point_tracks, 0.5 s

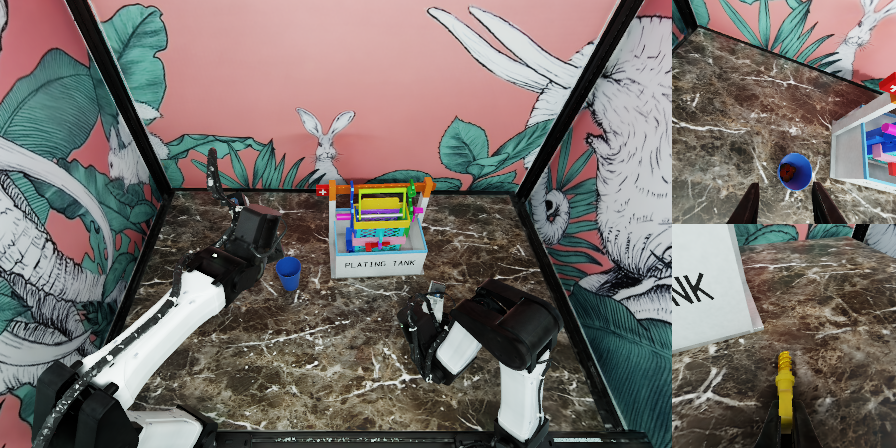R 237 206 971, 27 -40 88, 95 24 -18, 7. L -163 35 807, -9 -20 98, 95 -32 2, 35. Camera 887, 1 -64 -76
0: (425.9, 335.3, 0.866)
1: (423.5, 303.0, 0.973)
2: (434.1, 305.9, 0.968)
10: (252.2, 256.0, 0.690)
11: (271.8, 236.1, 0.808)
12: (247.2, 244.5, 0.807)

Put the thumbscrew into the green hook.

0: (426.6, 335.0, 0.864)
1: (425.8, 303.0, 0.970)
2: (433.6, 305.3, 0.966)
10: (252.2, 256.0, 0.690)
11: (271.9, 236.1, 0.808)
12: (247.1, 244.6, 0.807)
